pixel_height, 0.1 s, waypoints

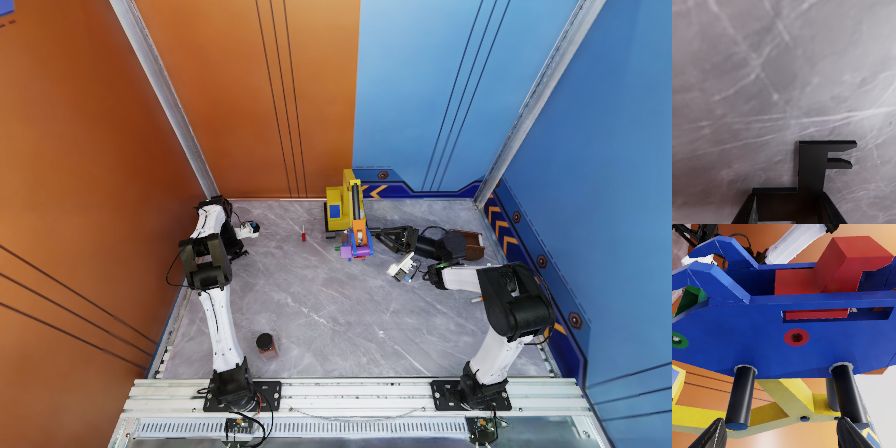R 130 623 490, -96 -16 23, 3 -89 -46, 64. L -381 861 592, 0 100 1, 61 1 -80, 36. Camera 874, 0 76 65, 100 0 0

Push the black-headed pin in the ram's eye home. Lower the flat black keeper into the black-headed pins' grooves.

R381235257504496500501 L236253013499499500464
